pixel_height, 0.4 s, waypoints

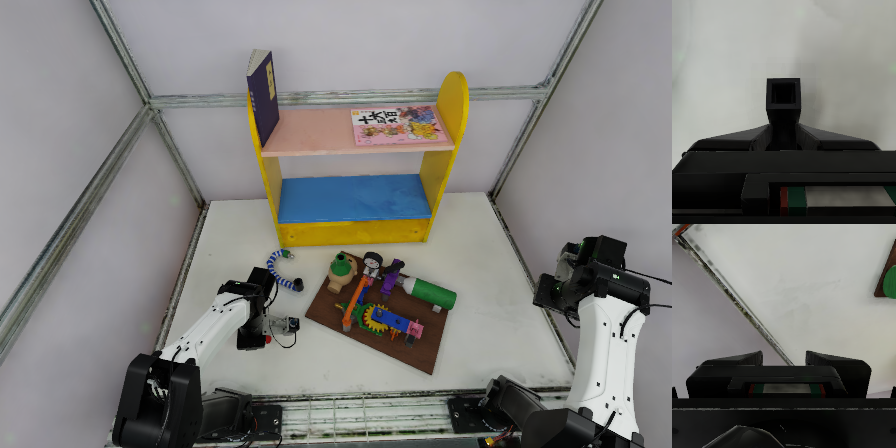R 477 657 322, 23 91 36, -89 4 46, 42. L -233 818 296, -16 99 1, -12 -3 99, 17. Camera 877, -1 76 65, 100 2 0

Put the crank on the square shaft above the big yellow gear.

R549300220500500500501 L252340069497500501489
